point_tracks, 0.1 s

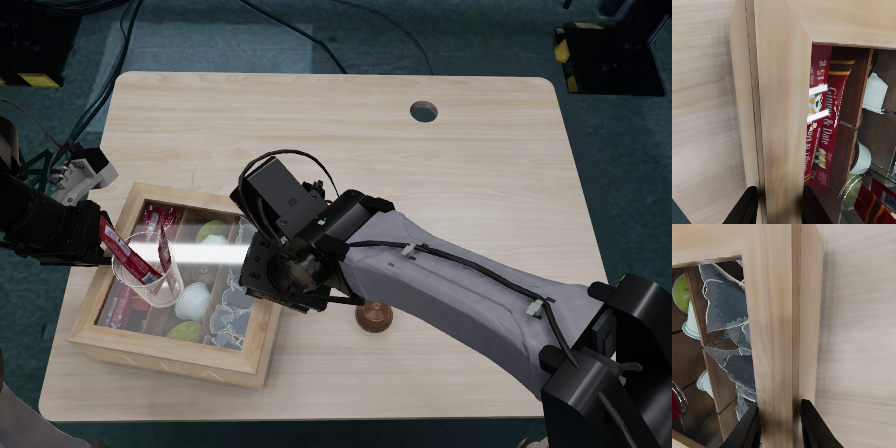R -83 78 671, -38 29 88, 90 35 28, 30. L -293 42 684, 40 43 81, 91 -6 -41, 31. Camera 727, 3 -47 -88
0: (301.0, 265.0, 0.565)
1: (251.8, 279.3, 0.664)
2: (288.4, 291.7, 0.678)
10: (28.9, 215.4, 0.587)
11: (124.1, 255.9, 0.674)
12: (95.2, 257.1, 0.695)

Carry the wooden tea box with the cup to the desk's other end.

0: (301.2, 260.2, 0.554)
1: (253.1, 274.0, 0.654)
2: (282.3, 283.9, 0.666)
10: (22.3, 211.9, 0.576)
11: (116.9, 251.7, 0.666)
12: (94.1, 252.5, 0.683)
